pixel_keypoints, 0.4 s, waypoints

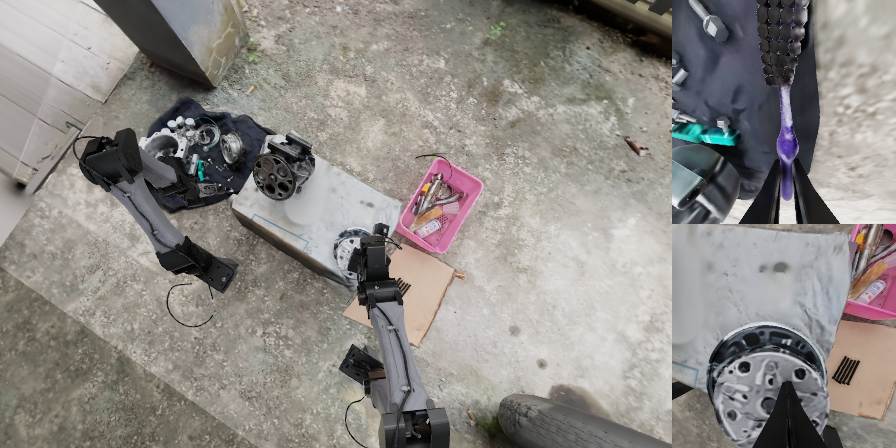R 85 85 812, -2 -26 96, 95 30 10, 0. L -536 -113 1106, -12 6 99, 21 98 -3, 13. Camera 1119, 0 -18 -98

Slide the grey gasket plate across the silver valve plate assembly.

R536568504527542503533545503 L351445479365456482363449481
